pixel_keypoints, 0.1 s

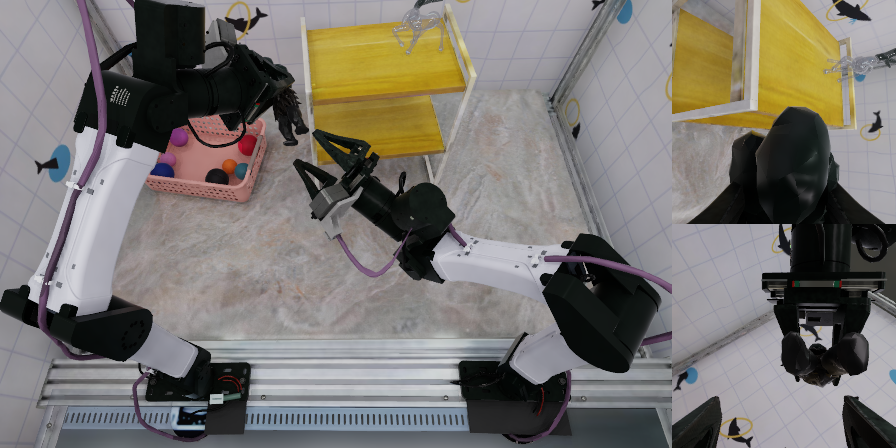R -39 -109 610, -79 -60 -12, 50 -53 -68, 64. L -84 -206 604, 60 -31 73, 58 -45 -67, 33. Camera 845, -4 -49 -87

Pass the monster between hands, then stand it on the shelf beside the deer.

R554469524483425533513364555 L394278455456245477448258441
